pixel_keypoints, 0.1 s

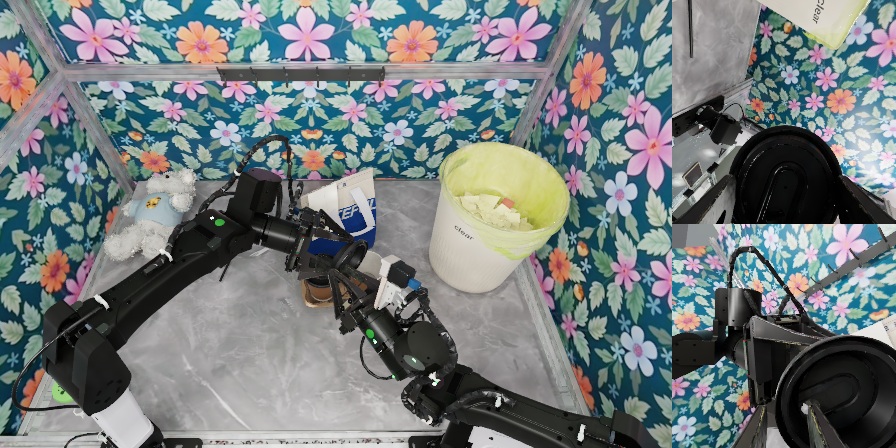R 7 86 664, -58 -75 31, 62 -15 77, 29. L 8 55 703, 94 31 14, 34 -82 -46, 70. Camera 895, 0 -62 -78

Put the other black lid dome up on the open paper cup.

R547660498494579494514567500 L441516503512518506496572501
